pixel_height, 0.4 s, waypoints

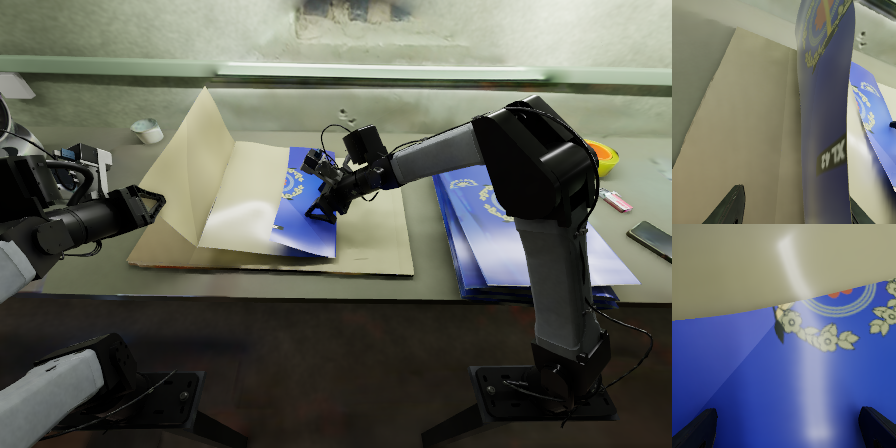R -43 498 513, -74 63 22, 30 2 95, 92. L -347 386 388, 18 51 84, 93 -37 3, 53. Camera 536, 1 75 66, 100 -1 0

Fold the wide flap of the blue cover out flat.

R318207021501501494500 L151213131502512471499
